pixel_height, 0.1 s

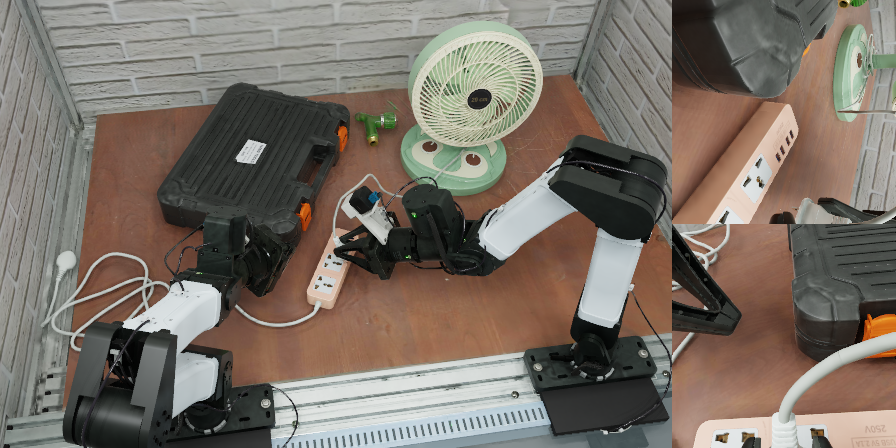R 16 897 691, -86 42 28, 34 8 93, 21. L -79 890 680, 51 53 68, 41 -84 35, 0. Camera 993, 0 77 64, 100 0 0

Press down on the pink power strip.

R333232119519494530479 L301258104504536513500
